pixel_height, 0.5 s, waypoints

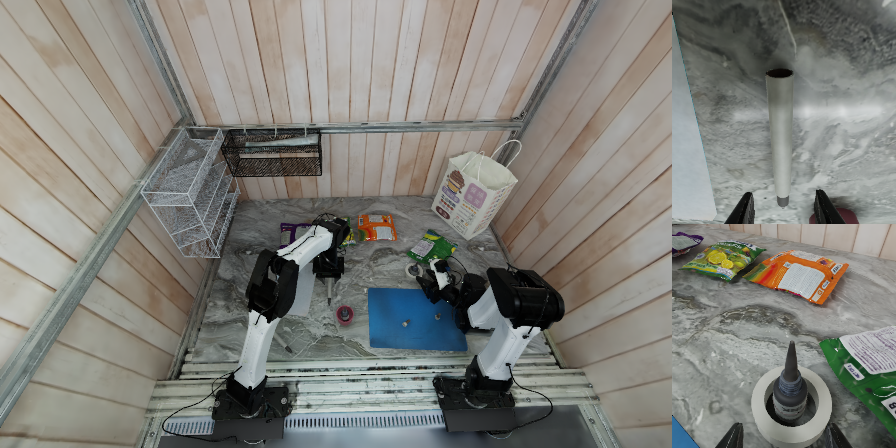R 291 854 478, -52 33 79, 83 1 55, 47. L -38 853 463, 0 99 -12, 100 -1 -2, 35. Camera 905, -1 76 64, 100 2 0

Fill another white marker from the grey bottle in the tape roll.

R421272046500500500501 L329284032500500500501
